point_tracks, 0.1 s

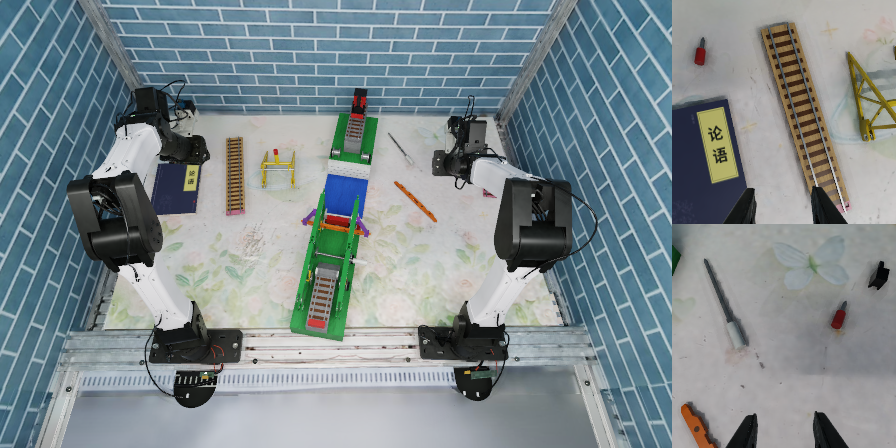R 295 -171 1014, -6 -21 98, 100 2 7, 36. L -353 -177 944, 15 1 99, 99 8 -15, 36. Camera 890, 2 -49 -87
0: (459.1, 164.7, 0.897)
1: (432.4, 162.3, 1.012)
2: (452.1, 162.9, 1.016)
10: (172.0, 145.5, 0.825)
11: (209.6, 156.2, 0.940)
12: (189.3, 155.1, 0.948)

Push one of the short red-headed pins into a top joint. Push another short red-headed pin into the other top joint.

0: (459.2, 158.5, 0.918)
1: (437.7, 155.3, 1.036)
2: (457.5, 158.2, 1.035)
10: (168.1, 138.6, 0.852)
11: (206.1, 146.3, 0.965)
12: (186.6, 144.8, 0.975)
